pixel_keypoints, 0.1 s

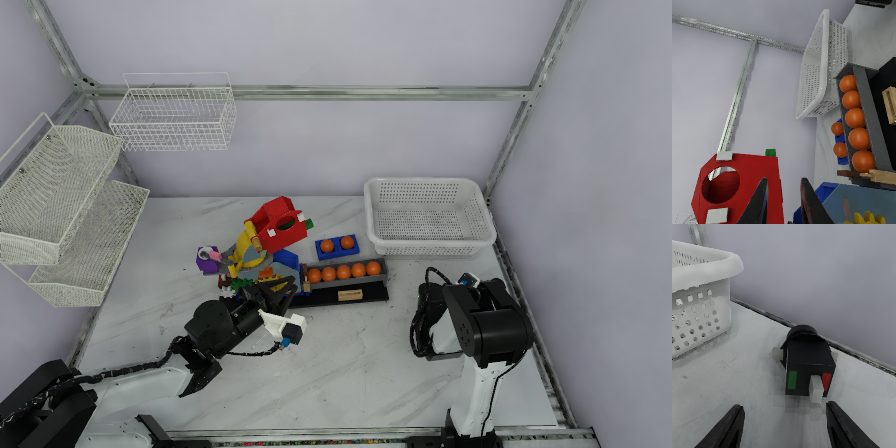R 347 188 956, 76 -28 58, 62 57 -54, 58. L -97 130 778, 71 -52 48, 13 76 64, 22. Camera 891, 1 -65 -76

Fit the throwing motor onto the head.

R608639495624591490650628488 L409644500457599497453583503
